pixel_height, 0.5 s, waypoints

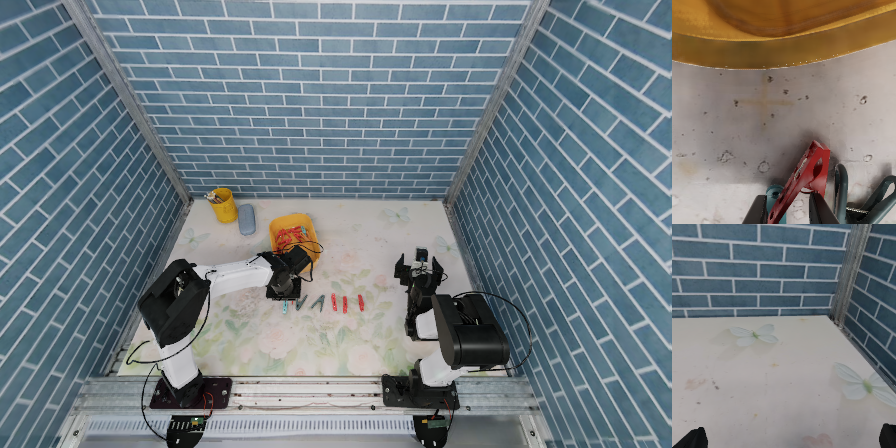R 275 751 485, 22 13 97, 97 -11 -20, 92. L -148 850 405, -1 98 19, 100 1 -1, 24. Camera 879, 1 77 64, 100 -1 0

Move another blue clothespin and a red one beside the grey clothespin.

R418259128500500500500 L288294034501500499501
